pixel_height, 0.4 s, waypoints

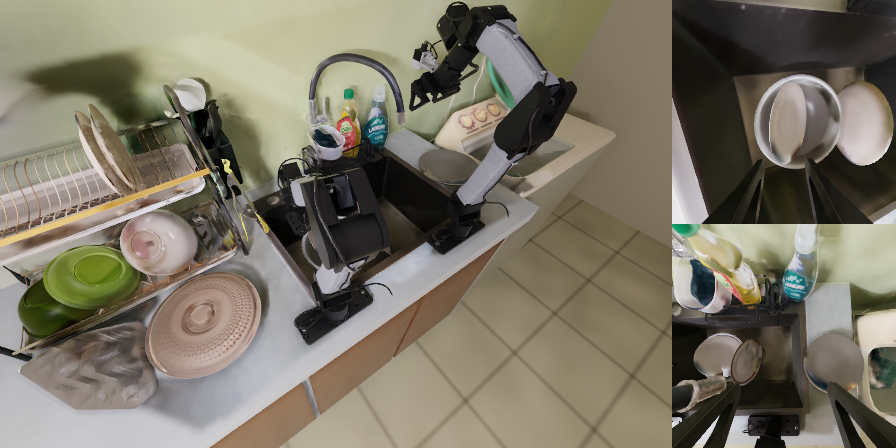R 261 372 813, -26 88 39, 84 1 55, 92. L -76 625 551, 6 91 41, 86 -26 45, 44. Camera 885, 0 75 66, 100 0 0

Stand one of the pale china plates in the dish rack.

L311242204508495492499
